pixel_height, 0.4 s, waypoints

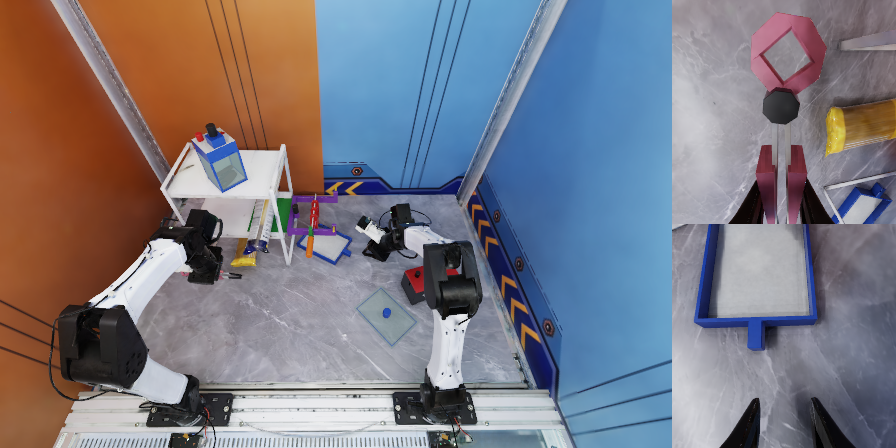R 106 831 589, -55 77 33, 52 1 85, 35. L -354 745 441, -8 97 22, 6 -22 97, 24. Camera 879, 0 76 64, 100 1 0

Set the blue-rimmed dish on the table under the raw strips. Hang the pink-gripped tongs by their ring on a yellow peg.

R374247067501498498501 L218274162519532522476
